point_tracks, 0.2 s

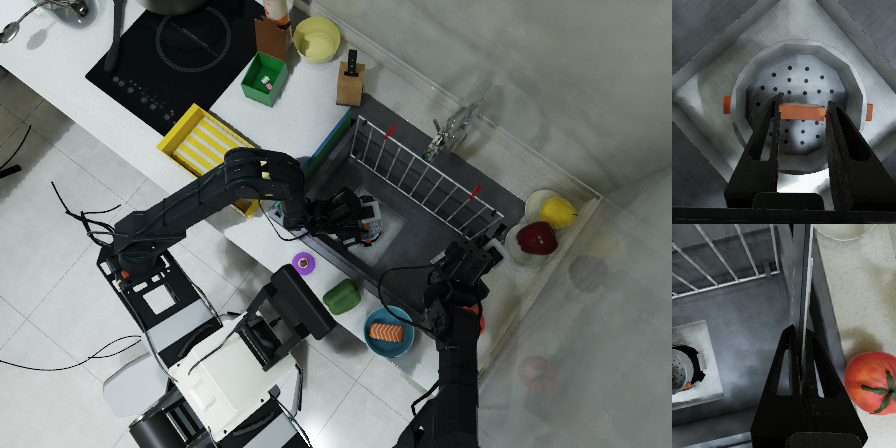R 264 81 942, 48 -23 85, 62 78 -14, 3. L 70 0 1194, 62 4 79, 19 96 -20, 24. Camera 1320, 0 -19 -98
0: (452.4, 285.0, 0.841)
1: (465.0, 260.2, 0.944)
2: (472.6, 269.3, 0.941)
10: (334.4, 222.0, 1.100)
11: (365.7, 232.5, 1.190)
12: (362.2, 215.7, 1.199)

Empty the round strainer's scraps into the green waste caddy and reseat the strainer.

0: (452.5, 285.1, 0.840)
1: (465.6, 260.9, 0.944)
2: (472.2, 268.8, 0.941)
10: (334.2, 221.8, 1.102)
11: (364.5, 227.6, 1.194)
12: (363.0, 220.0, 1.198)
